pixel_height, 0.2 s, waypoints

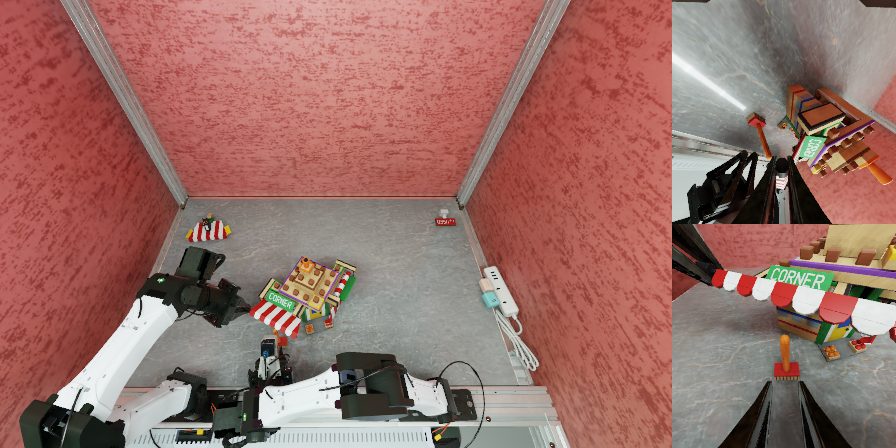R -149 815 233, -7 43 90, 100 2 7, 27. L -227 741 321, 47 86 21, 40 -42 81, 11. Camera 893, 1 77 63, 100 -1 0

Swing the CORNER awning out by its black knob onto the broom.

R276354076500499497501 L246308152500500500489
